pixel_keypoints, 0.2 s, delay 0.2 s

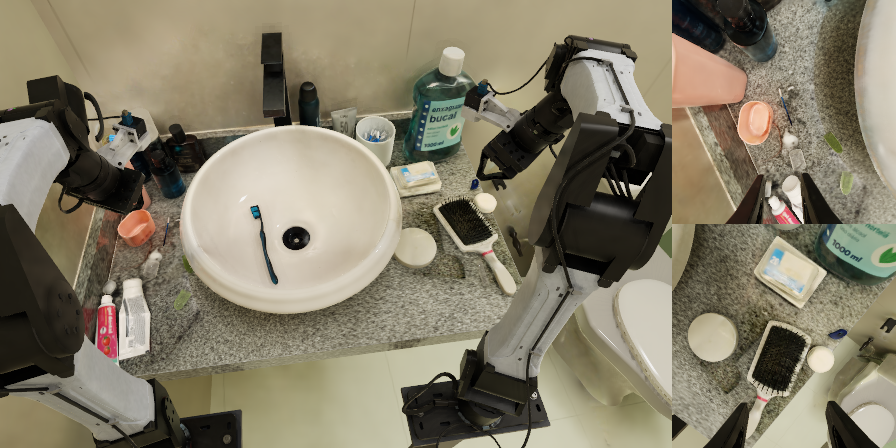R 272 -102 749, -27 37 89, 69 -57 45, 57. L -343 -38 716, -1 27 96, 96 29 -7, 28. Camera 720, 0 -57 -82

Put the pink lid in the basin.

R716367648668447609664407613 L261442589308486573288470576
